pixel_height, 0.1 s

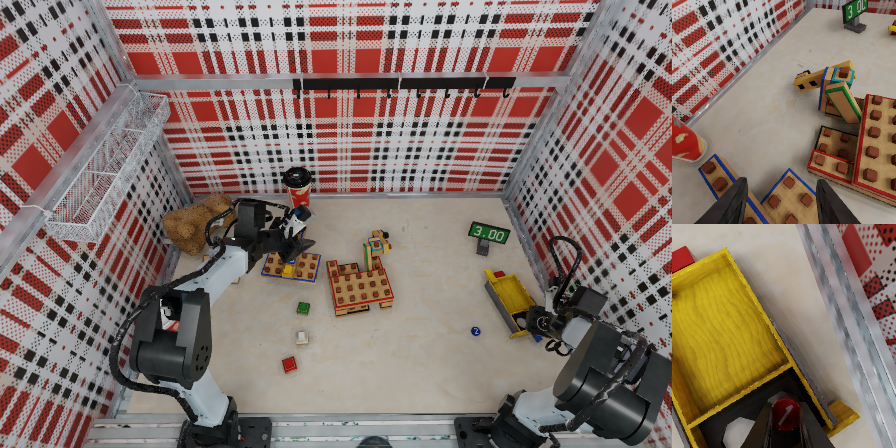R 528 861 391, 16 82 55, 96 0 -28, 20. L -82 718 556, 69 51 52, 52 15 -84, 47. Camera 899, 0 77 64, 100 1 0

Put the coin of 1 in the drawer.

R536318035499500501487 L307236181500500500501
